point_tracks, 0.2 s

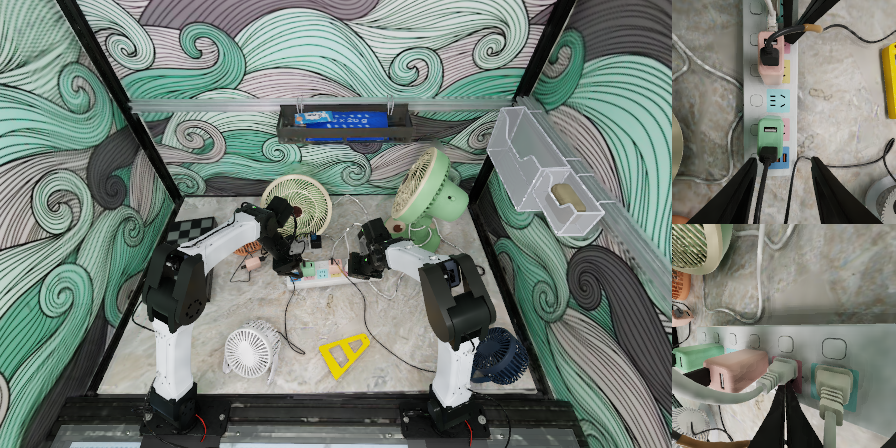R 48 150 954, -46 37 80, 89 22 41, 0. L -111 129 918, 42 61 67, 12 70 -71, 51. Camera 867, -2 -65 -76
0: (373.4, 262.2, 0.858)
1: (348.8, 272.3, 0.950)
2: (354.4, 273.3, 0.958)
10: (276.3, 244.9, 0.837)
11: (299.1, 277.6, 0.892)
12: (298.2, 258.4, 0.943)

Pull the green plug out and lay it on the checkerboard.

0: (373.8, 264.0, 0.860)
1: (349.7, 275.1, 0.952)
2: (355.3, 276.1, 0.960)
10: (283.4, 246.2, 0.854)
11: (307.8, 275.9, 0.913)
12: (306.6, 256.0, 0.960)
